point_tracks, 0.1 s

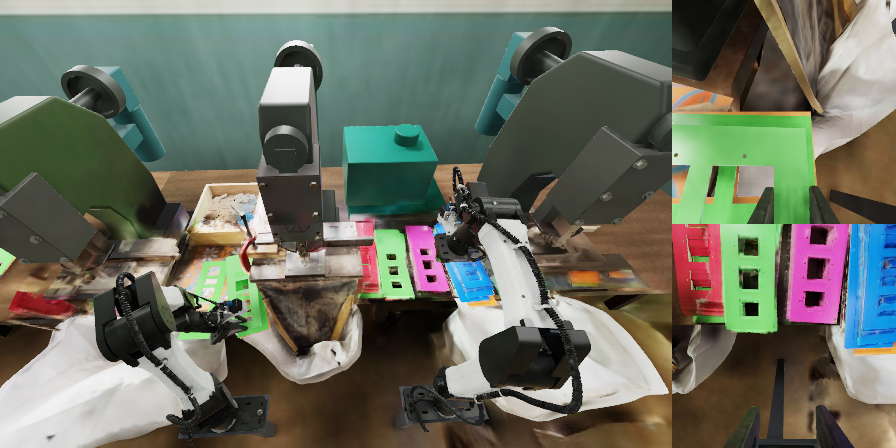R 295 90 710, -2 46 89, 100 -4 4, 35. L -291 317 827, 72 30 62, 30 68 -67, 22. Camera 873, 0 -66 -75
0: (465.3, 239.4, 0.603)
1: (435.0, 257.9, 0.709)
2: (455.2, 257.0, 0.711)
10: (204.1, 322.1, 0.752)
11: (244.0, 331.0, 0.813)
12: (243.2, 318.6, 0.841)

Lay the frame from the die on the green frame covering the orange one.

0: (465.3, 239.5, 0.603)
1: (434.8, 257.9, 0.709)
2: (455.4, 257.0, 0.711)
10: (208.2, 325.9, 0.753)
11: (249.1, 329.0, 0.817)
12: (248.5, 323.1, 0.830)
